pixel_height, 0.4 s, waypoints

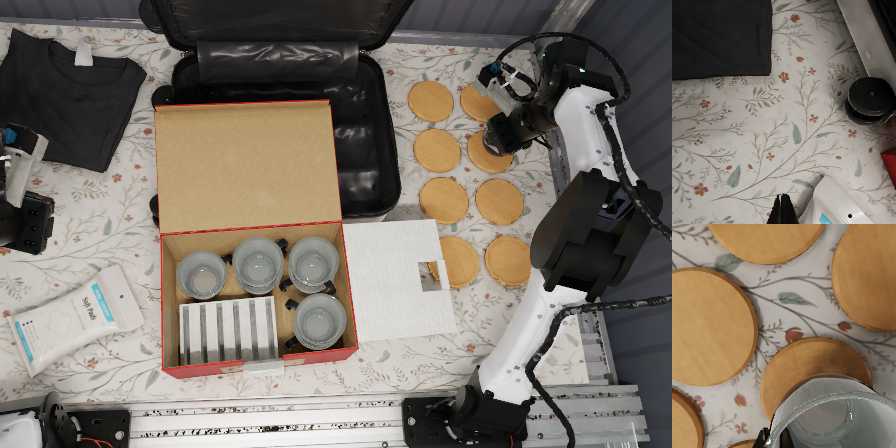R 385 812 494, -16 96 24, 85 1 53, 7. L -311 704 278, 13 83 55, 98 -1 -22, 0. Camera 886, 11 93 36, 99 -12 0

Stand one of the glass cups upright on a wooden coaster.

R488141059500500500493 L043207182500500500500
